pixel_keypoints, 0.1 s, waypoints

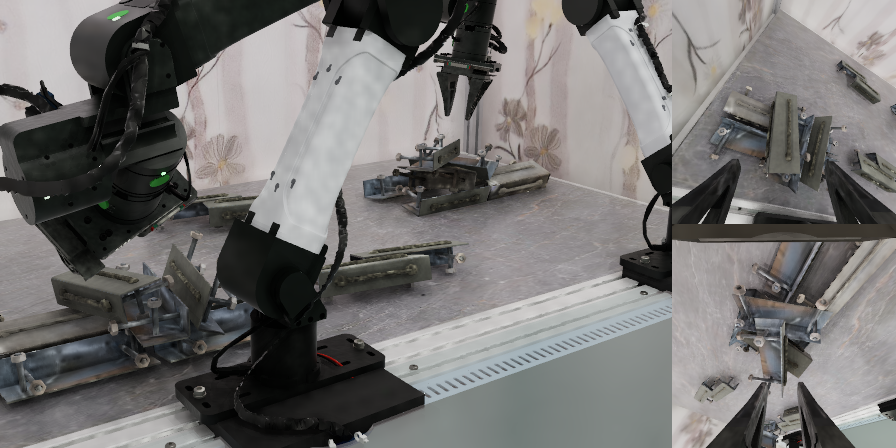R 207 -190 1406, -15 95 27, 91 24 -35, 33. L -214 11 785, -39 41 83, 62 -55 56, 84. Camera 401, 0 -95 -30

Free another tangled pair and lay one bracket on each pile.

R635226500607330501639339500 L304430503326467505241569506
